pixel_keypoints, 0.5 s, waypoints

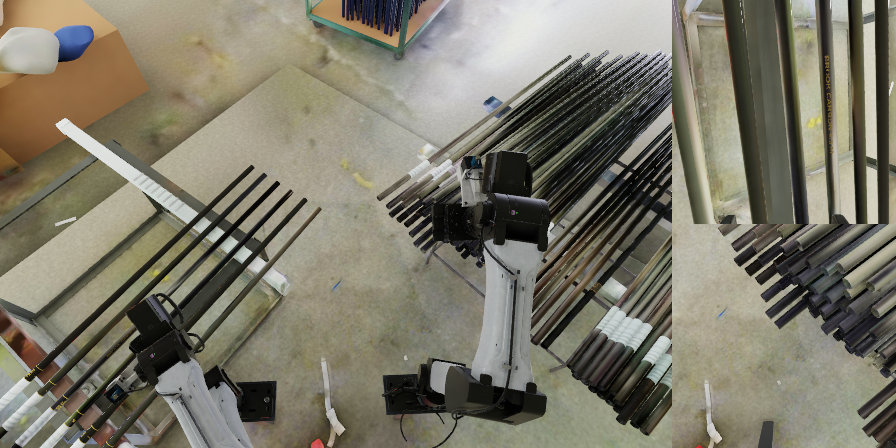R 246 -3 758, 0 2 100, 100 -4 0, 95. L -398 278 830, -57 31 76, -63 -76 -16, 45. Camera 978, -1 -50 -86

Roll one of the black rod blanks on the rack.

L329692508306689504327714504
